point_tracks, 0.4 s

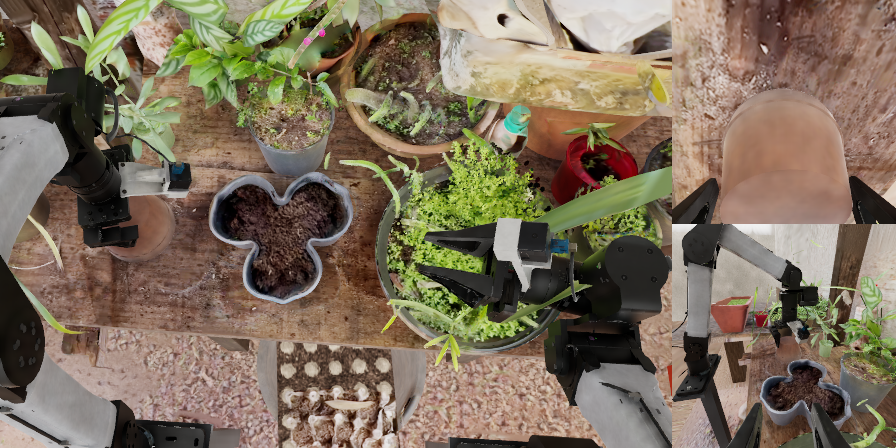R 107 33 589, -97 -22 8, 23 -91 35, 36. L -309 -17 789, 0 37 93, 20 91 -36, 94. Camera 797, 0 -35 -94
0: (542.5, 279.4, 0.579)
1: (428.7, 278.5, 0.579)
2: (437.5, 231.0, 0.599)
10: (91.9, 175.8, 0.677)
11: (128.7, 248.4, 0.768)
12: (124.0, 178.4, 0.809)

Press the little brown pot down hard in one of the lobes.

0: (542.5, 279.6, 0.579)
1: (428.7, 278.4, 0.579)
2: (437.5, 231.2, 0.599)
10: (94.1, 178.6, 0.683)
11: (130.4, 246.4, 0.777)
12: (125.6, 182.4, 0.813)
